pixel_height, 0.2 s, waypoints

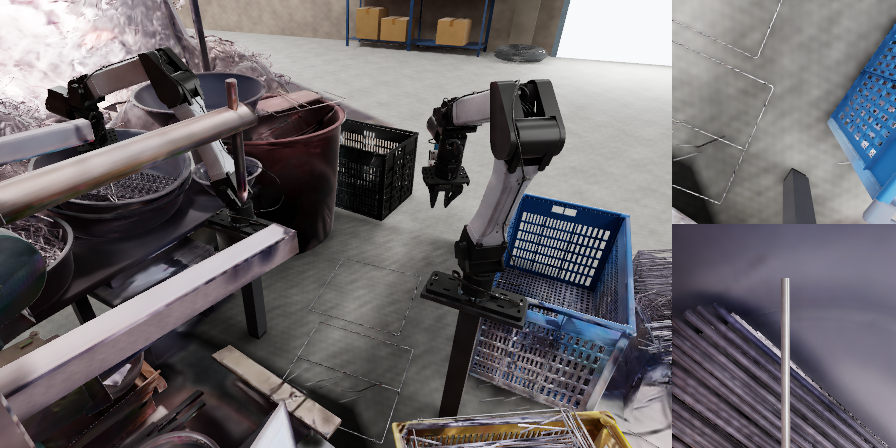R -669 478 1131, -20 90 37, 86 -2 51, 3. L 258 506 929, -1 98 19, 100 1 3, 31. Camera 1013, 0 52 85, 100 0 0

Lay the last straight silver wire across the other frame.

R098147580494500500497 L439203507500500500501
